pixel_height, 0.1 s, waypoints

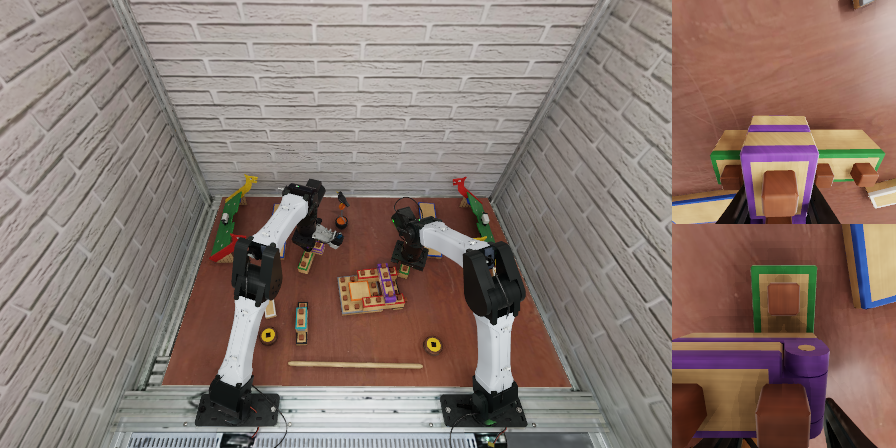R 239 870 538, 7 98 18, 93 0 -36, 56. L -85 816 577, 1 100 7, -29 7 -95, 31. Camera 903, 0 78 63, 100 0 0

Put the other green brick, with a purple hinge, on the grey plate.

R407263035501500500501 L314248137491462500469
